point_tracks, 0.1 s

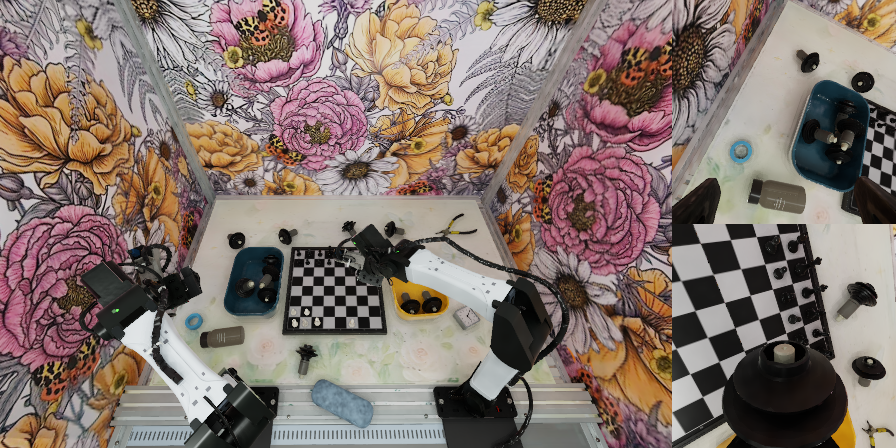R 87 126 863, -17 17 97, 28 -93 22, 27. L -380 147 697, -10 -7 99, 91 -41 6, 92. Camera 887, 1 -64 -77
0: (378.2, 265.0, 0.747)
1: (363.3, 274.1, 0.858)
2: (367.5, 258.8, 0.868)
10: (150.9, 302.0, 0.578)
11: (199.6, 275.5, 0.701)
12: (155.3, 295.2, 0.694)

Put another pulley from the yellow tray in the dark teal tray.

0: (366.0, 266.8, 0.748)
1: (351.8, 271.2, 0.860)
2: (352.1, 264.4, 0.864)
10: (150.9, 302.0, 0.578)
11: (199.6, 275.5, 0.701)
12: (155.4, 295.2, 0.694)
